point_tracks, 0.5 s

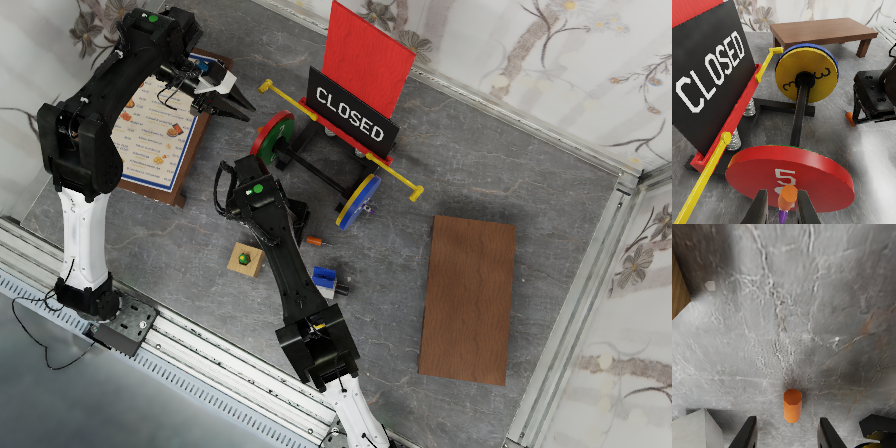R -76 24 989, 24 24 94, 27 -95 17, 37. L -170 -211 920, 84 48 26, -44 88 -18, 20. Camera 1022, -1 -18 -98
0: (277.8, 221.3, 0.876)
1: (294.3, 249.3, 0.984)
2: (302.4, 222.5, 0.994)
10: (187.5, 76.8, 0.889)
11: (241.0, 120.8, 0.916)
12: (250.9, 103.2, 0.923)

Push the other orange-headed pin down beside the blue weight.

0: (284.7, 221.9, 0.880)
1: (305.7, 251.1, 0.984)
2: (313.7, 223.9, 0.994)
10: (187.5, 76.8, 0.889)
11: (240.9, 120.9, 0.916)
12: (251.0, 103.1, 0.923)
